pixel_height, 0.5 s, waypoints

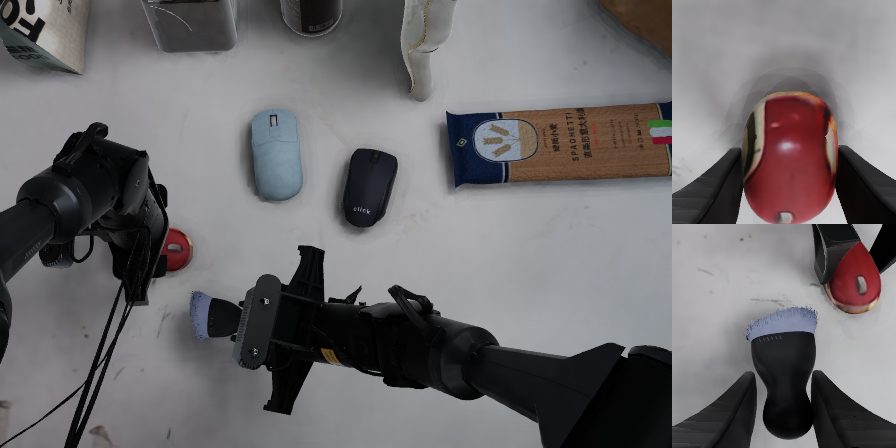R -89 919 189, -69 69 22, 20 -11 97, 28. L -207 962 283, 0 100 -1, -6 1 100, 50. Camera 987, 0 95 31, 100 0 0

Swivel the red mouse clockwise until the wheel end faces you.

R250323067500500500472 L153251026500582500489
